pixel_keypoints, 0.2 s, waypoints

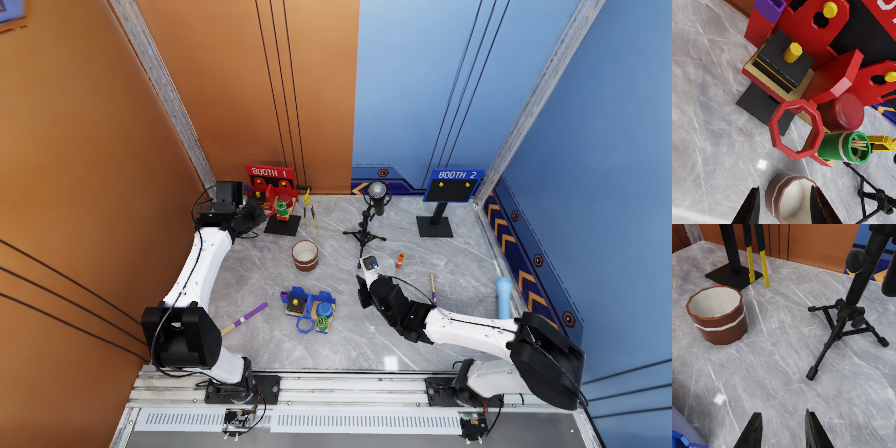R 83 161 843, -36 -36 86, 91 -34 24, 28. L -245 -24 856, 9 -10 99, 83 -54 -13, 32. Camera 892, -1 -63 -78

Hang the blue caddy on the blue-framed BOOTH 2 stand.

R532620486513583495526578488 L401507485424495489412511486
